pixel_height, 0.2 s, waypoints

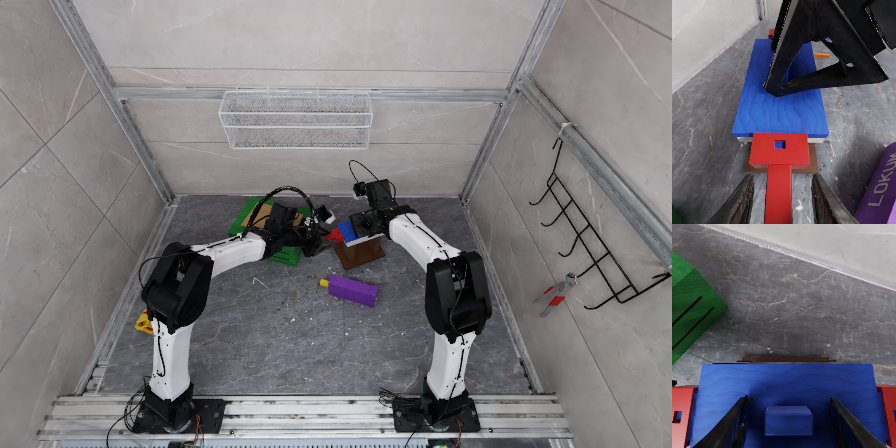R 88 729 628, -24 76 60, 92 -1 39, 55. L -12 752 583, 80 50 34, 39 0 -92, 40. Camera 877, 1 76 65, 100 -1 0

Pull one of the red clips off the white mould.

R362223148500500500477 L329239126500500500468
